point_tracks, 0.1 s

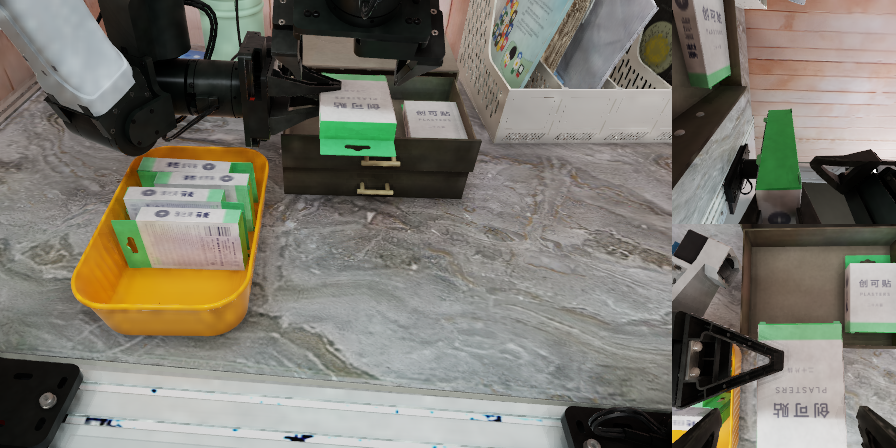R 13 -142 435, -8 31 95, 100 4 7, 88. L -5 -135 492, 100 5 2, 5 -74 -67, 17. Camera 397, 3 -73 -69
0: (369.3, -39.3, 0.322)
1: (291.0, 66.2, 0.431)
2: (407.7, 73.4, 0.439)
10: (215.7, 88.9, 0.490)
11: (331.7, 78.0, 0.480)
12: (330.3, 110.8, 0.504)

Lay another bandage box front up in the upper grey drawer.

0: (374.7, -43.4, 0.317)
1: (293.9, 63.0, 0.427)
2: (411.8, 71.3, 0.435)
10: (214.1, 87.6, 0.488)
11: (330.5, 77.7, 0.480)
12: (329.4, 107.5, 0.502)
